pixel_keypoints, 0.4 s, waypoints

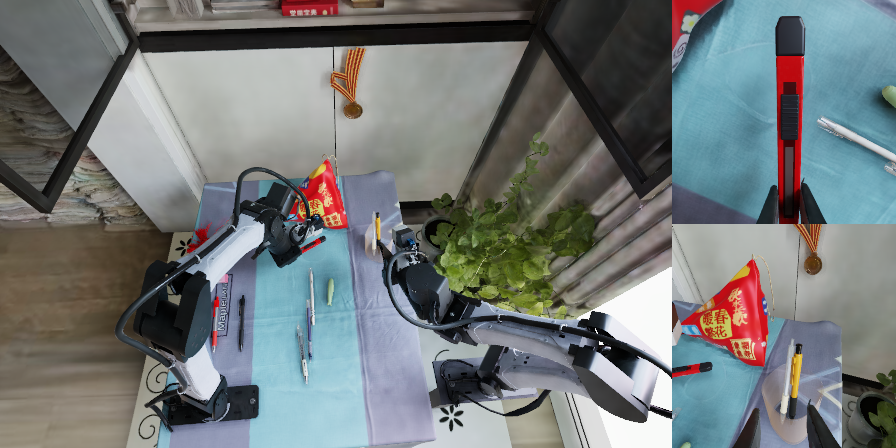R 123 47 860, -33 -65 68, 94 -31 16, 29. L -115 79 951, 20 38 90, 53 73 -43, 13. Camera 933, -1 -51 -86

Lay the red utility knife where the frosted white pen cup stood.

R577589500542536499563524500 L443525563460554556458544551
